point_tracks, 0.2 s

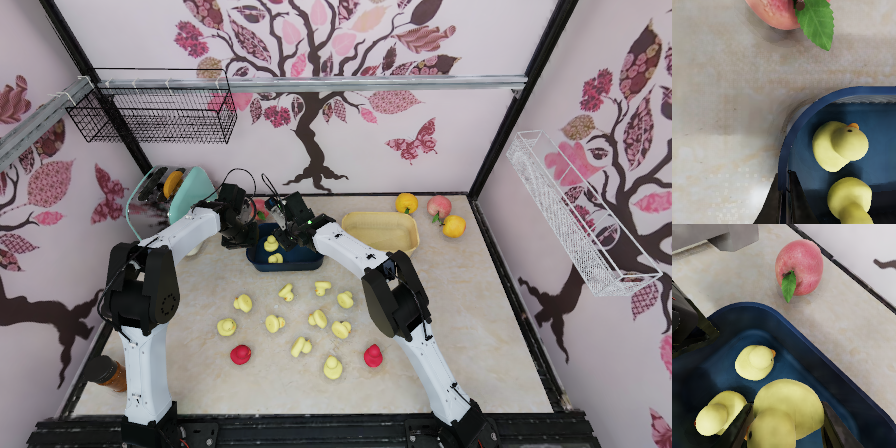R -152 25 901, -45 5 89, 68 -63 38, 49. L -266 58 931, 10 34 93, 99 -11 -7, 6. Camera 796, 0 -65 -76
0: (298.9, 231.1, 0.794)
1: (276.9, 239.7, 0.888)
2: (294.1, 225.0, 0.914)
10: (234.7, 230.1, 0.819)
11: (254.7, 242.2, 0.930)
12: (246.7, 243.0, 0.932)

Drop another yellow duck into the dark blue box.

0: (298.8, 230.8, 0.794)
1: (282.0, 234.5, 0.896)
2: (288.6, 228.9, 0.906)
10: (234.7, 230.0, 0.819)
11: (253.8, 242.3, 0.930)
12: (247.5, 243.0, 0.932)
